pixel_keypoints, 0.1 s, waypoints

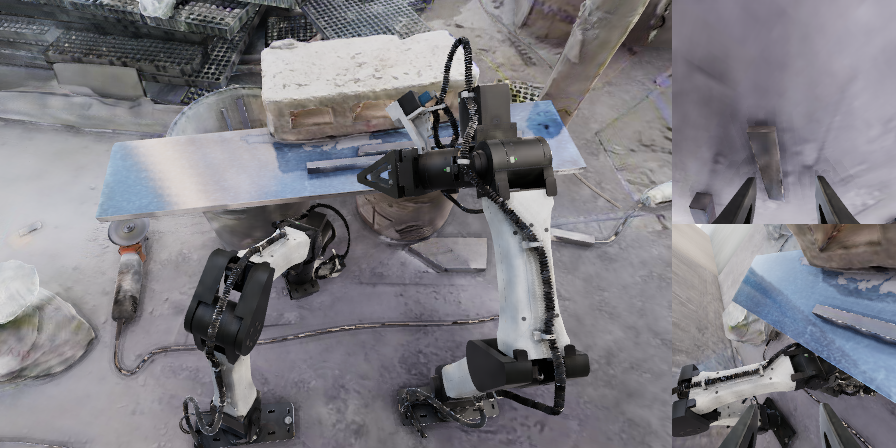R 55 -75 616, -84 2 54, 53 -16 83, 42. L -97 158 966, -16 52 84, 39 81 -43, 41. Camera 920, -2 -53 -85

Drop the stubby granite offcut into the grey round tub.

R610419499526431504543428497 L466557510469608508459572511
